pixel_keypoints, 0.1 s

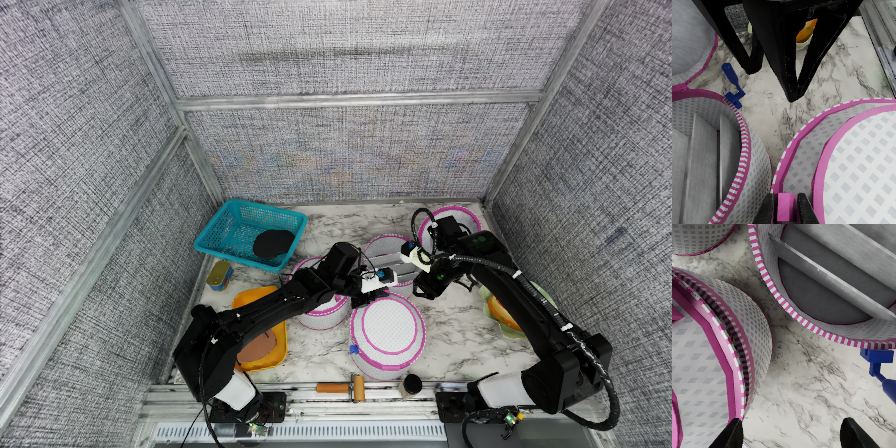R 240 173 774, -24 52 82, 70 -49 52, 52. L 131 186 769, 85 25 45, 3 85 -52, 12. Camera 903, -2 -64 -77

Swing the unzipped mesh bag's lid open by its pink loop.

R610568500580604503592582497 L511603406550605433550593417
